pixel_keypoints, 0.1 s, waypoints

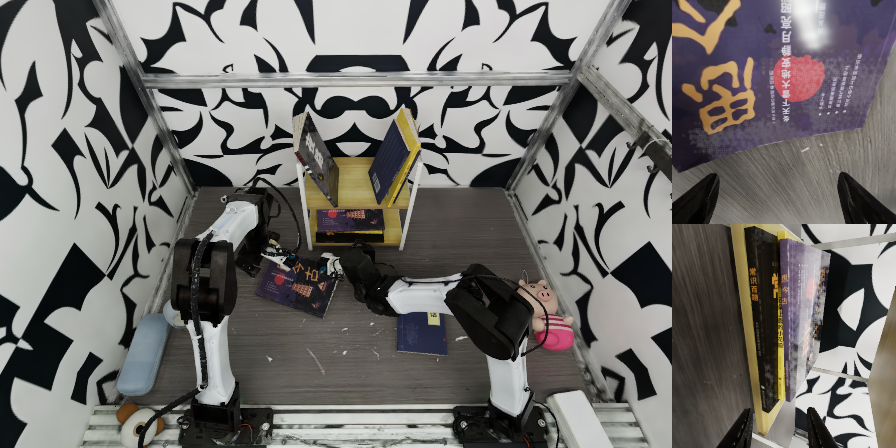R 64 71 957, -4 -47 88, 0 -88 -47, 36. L -217 108 976, -8 61 79, -36 72 -59, 84. Camera 891, 0 -62 -78

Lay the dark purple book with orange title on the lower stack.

R534582483523565488525534492 L421522506415581503435536508
